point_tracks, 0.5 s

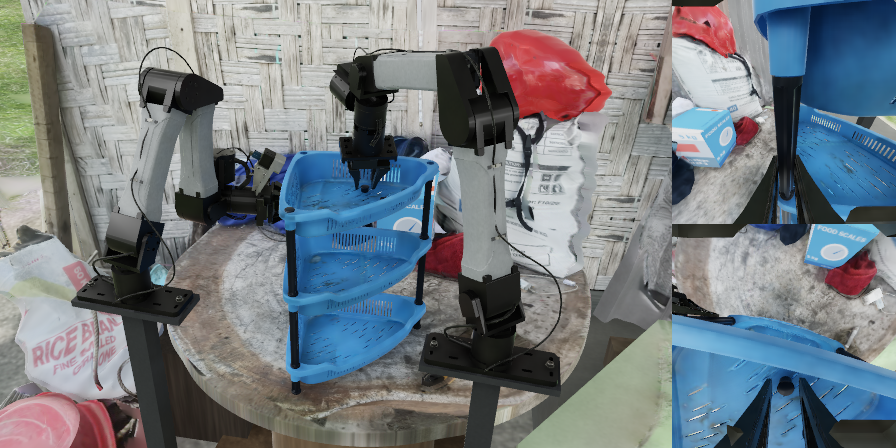R 56 -79 1248, -3 72 69, 100 -5 9, 30. L -68 -40 1328, 100 8 0, -4 48 -88, 17. Camera 879, 0 -88 -48
0: (369.1, 131.9, 1.165)
1: (352.3, 183.6, 1.246)
2: (378.1, 182.5, 1.250)
10: (244.5, 200.1, 1.329)
11: (302.0, 208.7, 1.312)
12: (303.5, 200.6, 1.345)

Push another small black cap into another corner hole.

0: (375.2, 118.4, 1.144)
1: (360.5, 168.5, 1.231)
2: (376.0, 168.3, 1.234)
10: (244.0, 201.3, 1.328)
11: (302.0, 208.2, 1.321)
12: (302.7, 203.9, 1.338)
